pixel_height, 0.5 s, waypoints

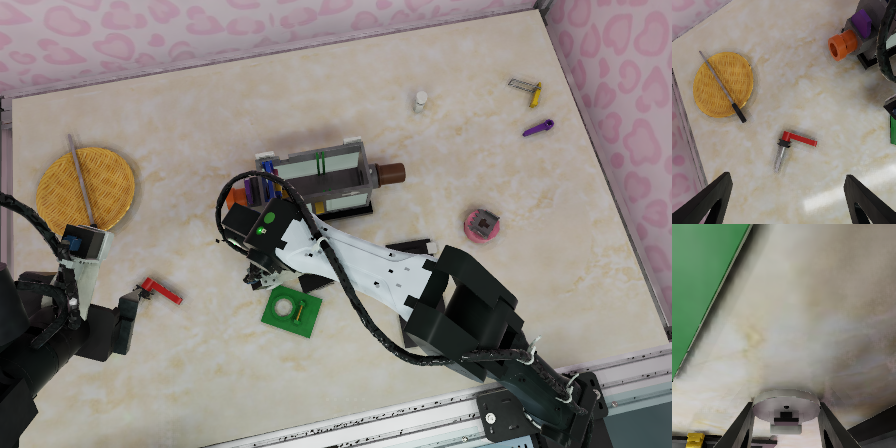R -12 752 149, 28 95 11, -35 0 94, 45. L -291 547 71, 0 82 57, 95 17 -25, 79. Camera 767, 0 96 28, 100 0 0

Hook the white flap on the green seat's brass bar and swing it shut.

R324262052499508525489 L150313177476498465499
